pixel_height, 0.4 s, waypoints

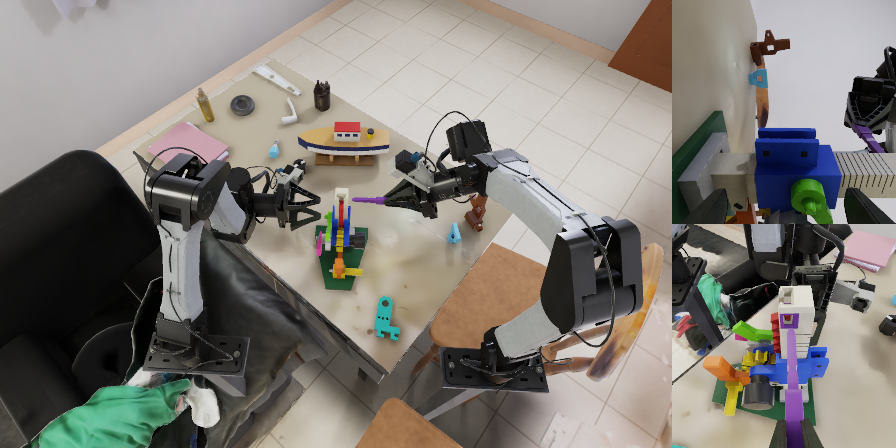R 106 660 467, -86 50 6, 6 -2 100, 10. L -52 767 520, 100 1 -6, 1 -100 -3, 69. Camera 857, 0 85 53, 100 1 0

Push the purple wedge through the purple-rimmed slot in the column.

R389200197500500500490 L335209090500501499501
